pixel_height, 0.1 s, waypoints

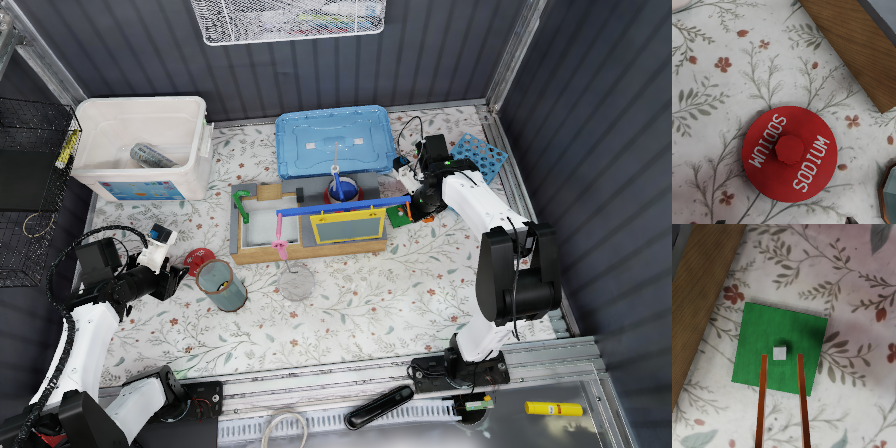R 168 839 474, -13 96 25, 87 -1 49, 30. L -379 827 329, 27 75 60, 91 2 -42, 50. Camera 923, -2 89 46, 100 2 0

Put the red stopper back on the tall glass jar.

R414210085500500500500 L176269094497500499500
